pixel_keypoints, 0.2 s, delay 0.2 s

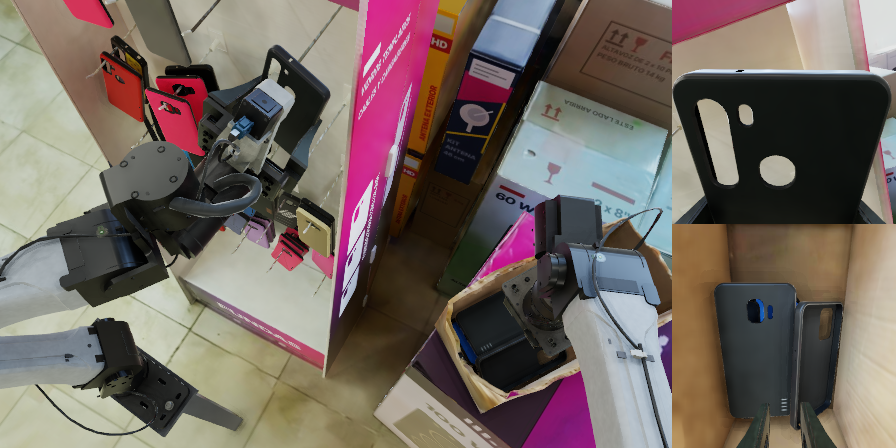R 273 134 696, 16 35 92, 45 81 -39, 22. L -55 -129 554, 55 -76 36, 79 61 7, 75. Camera 809, 0 -44 -90

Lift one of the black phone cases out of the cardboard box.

R697661524665656521678692529 L389443524483366530427299532
